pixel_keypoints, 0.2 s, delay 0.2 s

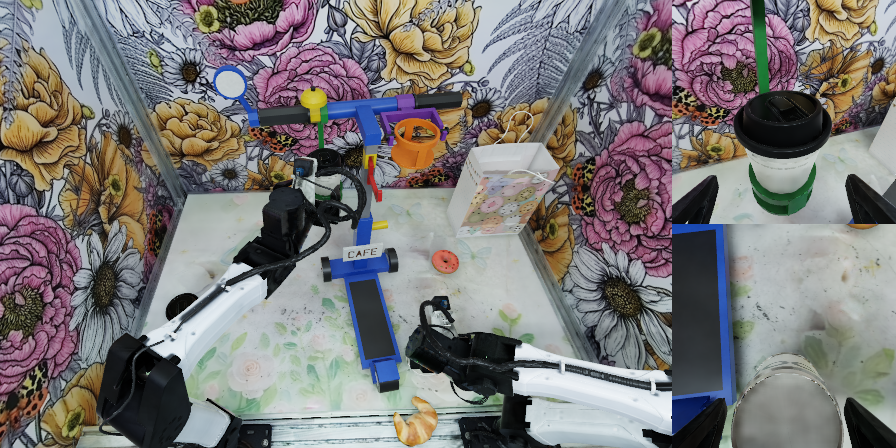R 217 271 768, -3 9 100, 100 -3 4, 85. L -44 -83 749, 26 -66 71, 96 20 -17, 93. Camera 860, 0 -64 -77

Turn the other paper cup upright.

R615703499574680500616677499 L462497500506451499455437501
